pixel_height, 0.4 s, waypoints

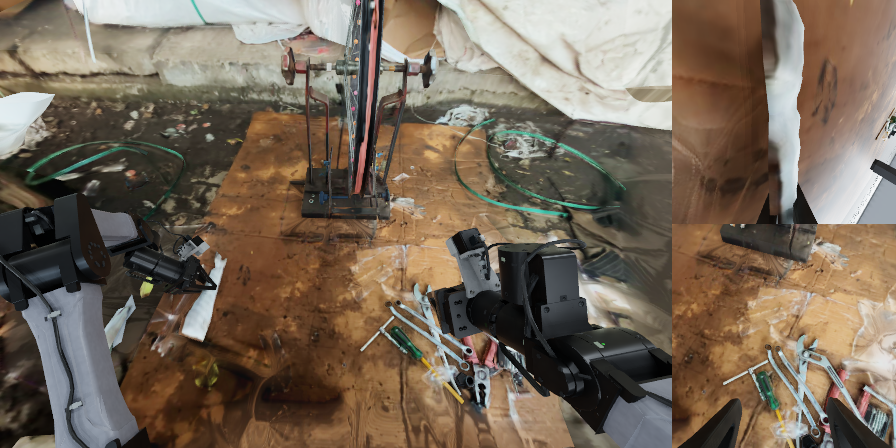R 196 464 212, -17 76 63, 96 0 26, 65. L -323 685 328, 66 75 -3, 76 -65 4, 8. Camera 711, 0 79 61, 100 0 0

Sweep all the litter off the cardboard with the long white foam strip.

R450292247500500500501 L214283033503501496495
